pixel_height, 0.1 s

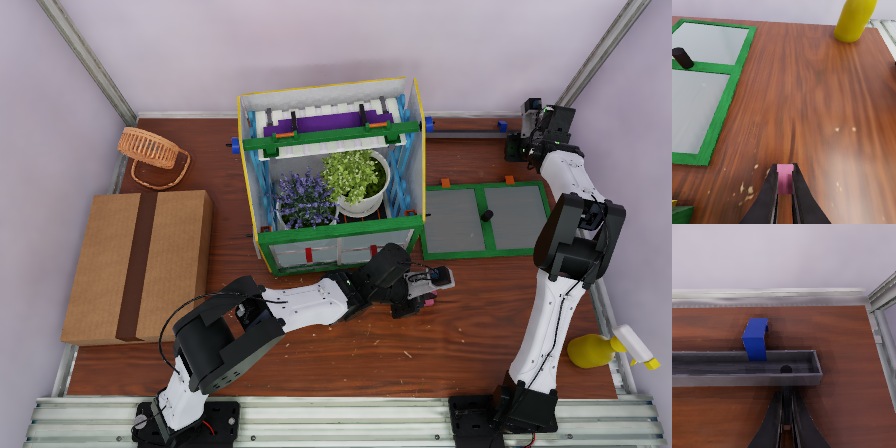R 459 860 632, 3 73 68, 100 -2 -2, 10. L 192 826 226, 82 56 8, 10 0 -100, 11. Camera 875, -1 91 42, 100 1 0

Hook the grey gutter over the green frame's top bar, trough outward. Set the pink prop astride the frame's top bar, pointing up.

R523139058498500501490 L430294082499500502489
